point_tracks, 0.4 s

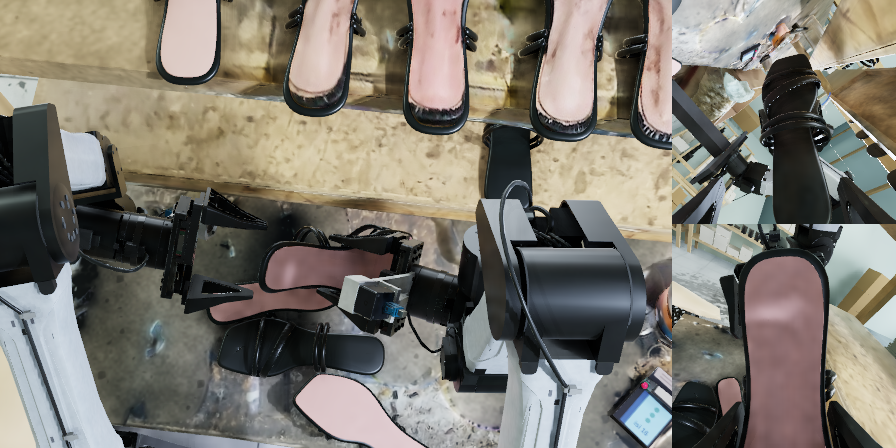R -2 48 839, -92 -25 29, 22 -96 -15, 61. L -98 40 833, 97 18 16, 23 -92 -33, 84. Camera 1069, 0 -34 -94
0: (435.3, 296.1, 0.805)
1: (326.5, 300.1, 0.845)
2: (342.1, 232.1, 0.833)
10: (142.0, 240.1, 0.814)
11: (258.1, 217.1, 0.816)
12: (240.7, 299.7, 0.850)

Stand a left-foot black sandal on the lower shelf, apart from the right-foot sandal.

0: (432.0, 298.3, 0.806)
1: (325.7, 289.6, 0.839)
2: (332.3, 255.0, 0.833)
10: (149.2, 246.6, 0.815)
11: (263.9, 219.8, 0.815)
12: (249.4, 307.0, 0.836)
